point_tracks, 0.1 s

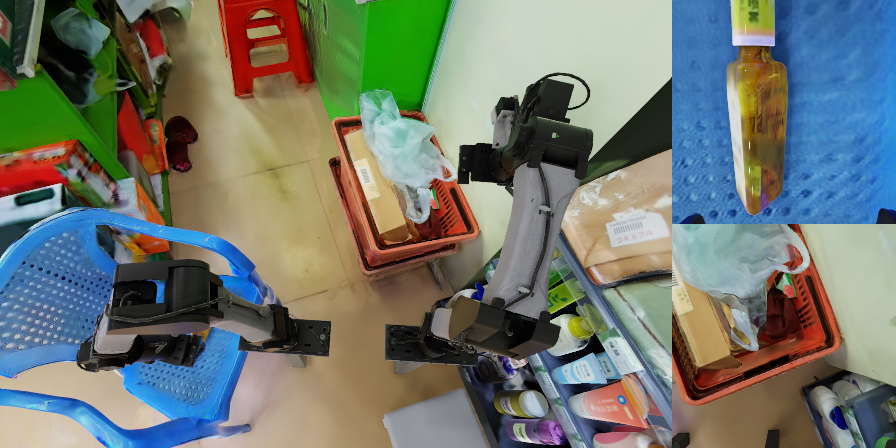R 288 -102 704, 5 -2 100, 100 8 -4, 92. L -360 288 882, 16 26 95, 96 16 -21, 80. Camera 881, 1 -47 -88
0: (513.4, 161.3, 0.584)
1: (456.6, 168.8, 0.706)
2: (515.7, 173.2, 0.701)
10: (154.9, 346.4, 0.768)
11: (204.9, 348.5, 0.871)
12: (168.1, 339.0, 0.892)

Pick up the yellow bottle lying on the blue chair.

10: (156.9, 345.5, 0.804)
11: (205.6, 345.9, 0.908)
12: (170.6, 336.6, 0.930)
